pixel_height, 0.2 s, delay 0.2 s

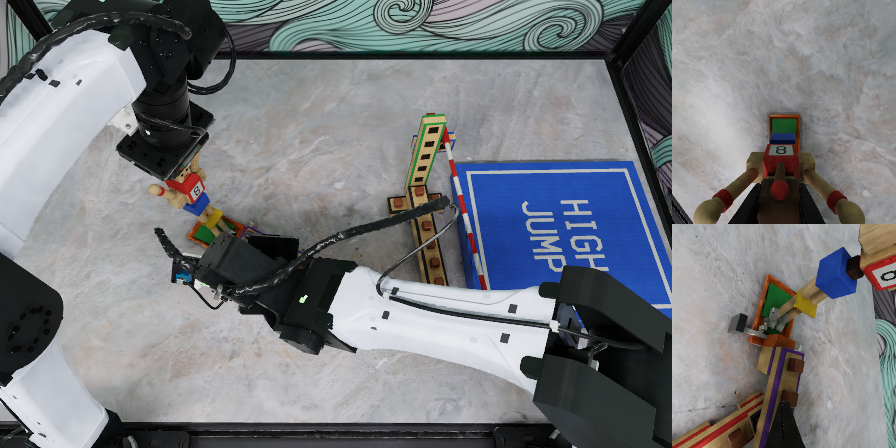R -116 613 261, -36 70 61, 15 -60 78, 0. L -218 522 354, -22 97 10, 46 2 89, 26. Camera 717, 0 89 45, 100 0 0

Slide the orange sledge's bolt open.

R218274083515485496500 L171162203502499500486
